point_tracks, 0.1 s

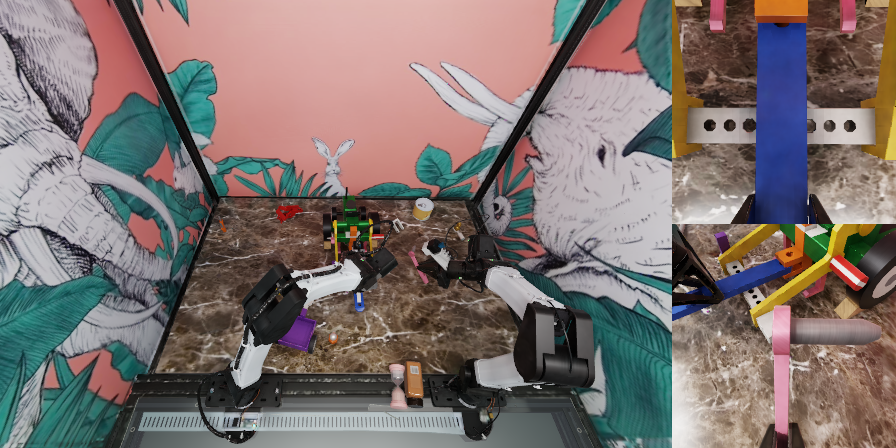R 270 138 868, -74 4 67, 48 -67 57, 6. L 69 179 908, -5 16 99, 100 -3 5, 28. Camera 880, 2 -63 -77
0: (460.0, 270.0, 0.788)
1: (419.4, 270.2, 0.861)
2: (421.8, 264.1, 0.875)
10: (361.7, 279.1, 0.789)
11: (363.7, 277.4, 0.909)
12: (349.5, 278.0, 0.906)

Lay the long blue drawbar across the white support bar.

0: (460.0, 270.0, 0.788)
1: (419.7, 269.5, 0.862)
2: (421.6, 264.8, 0.874)
10: (361.3, 277.2, 0.794)
11: (359.4, 276.0, 0.913)
12: (353.4, 276.2, 0.912)
